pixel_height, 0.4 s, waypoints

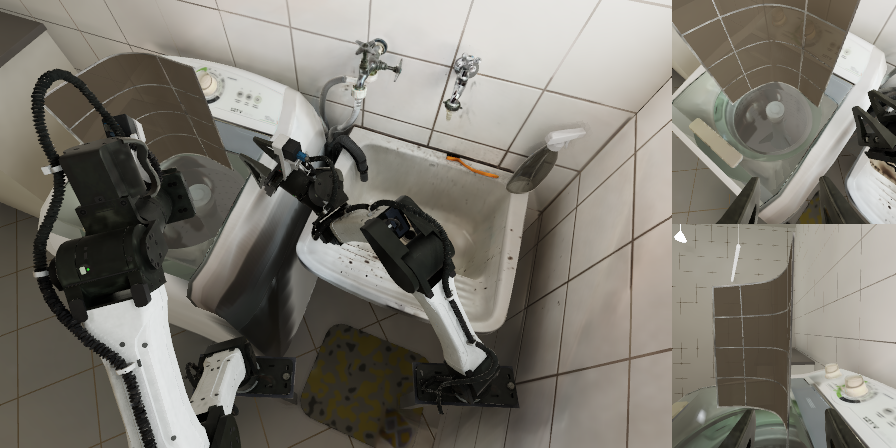R -183 596 498, -80 -40 44, 49 -1 87, 45. L -275 465 321, -25 59 76, 95 1 30, 40. Camera 1140, -1 88 48, 100 1 0

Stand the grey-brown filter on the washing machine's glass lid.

R255145565503498500501 L161185675500500500501
